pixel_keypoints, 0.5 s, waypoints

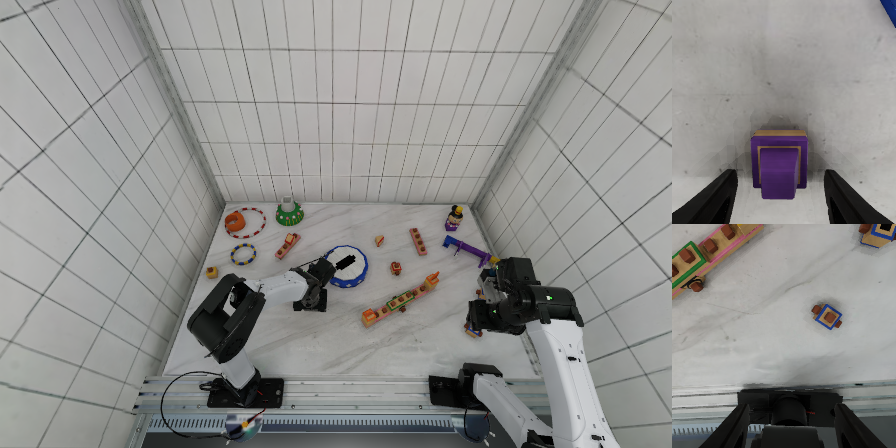R 374 250 699, 1 46 89, 100 8 -5, 55. L -81 272 916, -1 47 88, 100 3 -1, 55. Camera 893, 0 -65 -76

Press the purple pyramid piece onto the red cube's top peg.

R669633500627642500661646500 L474605510488616511464615512
